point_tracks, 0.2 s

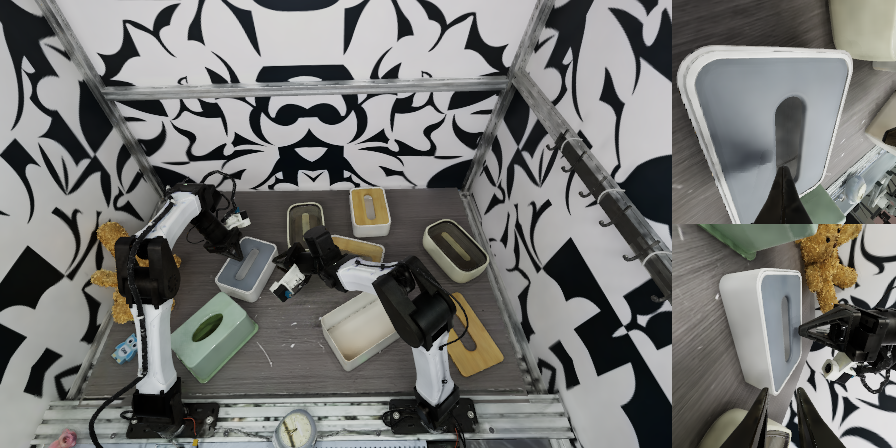R -161 111 919, -83 7 55, -43 -72 -55, 26. L -286 97 964, 45 69 56, 83 -9 -55, 0. Camera 888, -1 -63 -77
0: (312.6, 263.0, 0.853)
1: (283.1, 268.5, 0.931)
2: (274.6, 257.9, 0.906)
10: (212.2, 229.2, 0.896)
11: (241.5, 256.7, 0.958)
12: (237.0, 256.9, 0.969)

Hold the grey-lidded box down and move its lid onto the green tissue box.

0: (305.4, 268.8, 0.883)
1: (275.5, 271.8, 0.957)
2: (267.4, 262.3, 0.929)
